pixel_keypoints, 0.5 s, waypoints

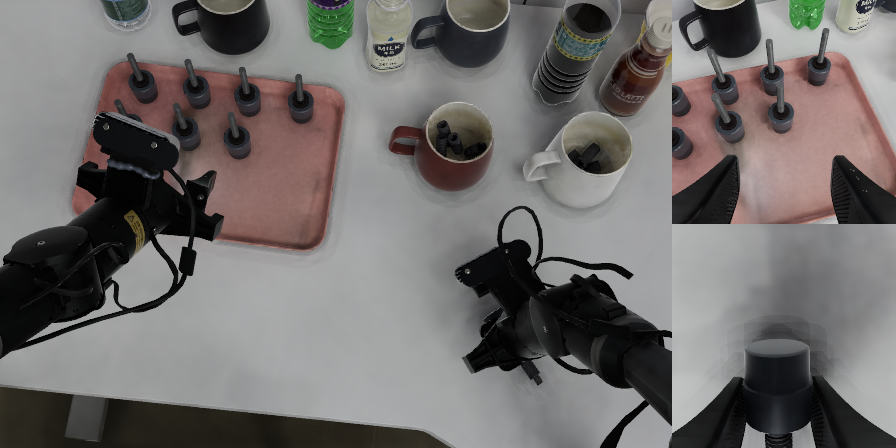R 193 126 940, -7 21 97, 87 -47 17, 32. L -156 -52 852, 29 -42 86, 92 37 -13, 49. Camera 950, 0 -34 -94

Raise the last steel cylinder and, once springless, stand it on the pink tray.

R700649509640684507691636510 L289496500381443500316404500
